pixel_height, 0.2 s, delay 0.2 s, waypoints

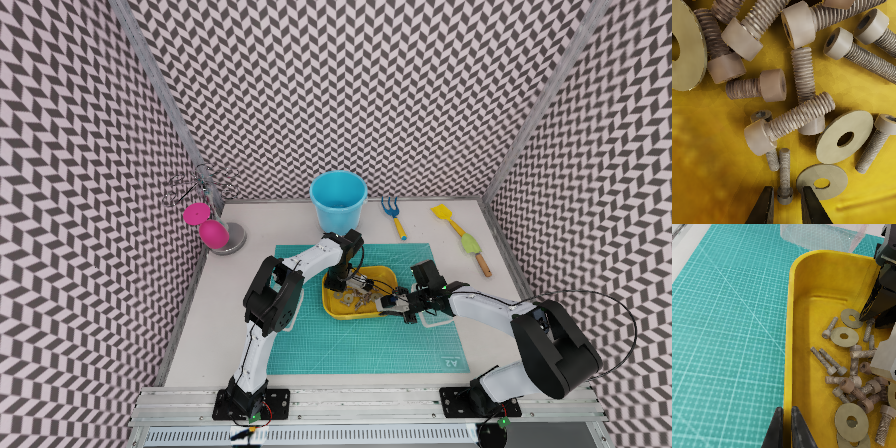R 128 820 313, -79 61 -2, -15 -15 98, 7. L -5 861 418, 0 100 0, -30 -1 -95, 19. Camera 882, -1 78 63, 100 2 0

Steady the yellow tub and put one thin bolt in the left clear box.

R382312062500500500495 L339288010500499499495
